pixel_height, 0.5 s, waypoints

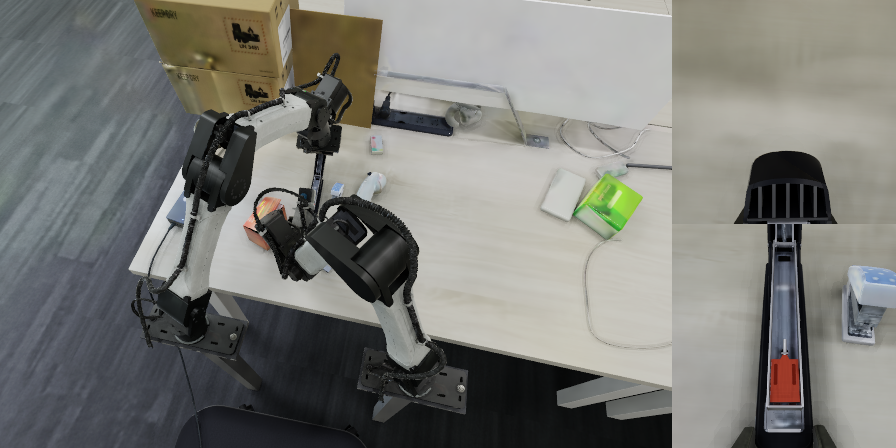R -65 841 498, 12 55 82, 99 -1 -15, 29. L -36 800 691, 6 92 38, 99 0 -15, 27. Camera 855, 0 86 50, 100 0 0

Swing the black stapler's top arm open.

R310221014500500500471 L323153019505498500498
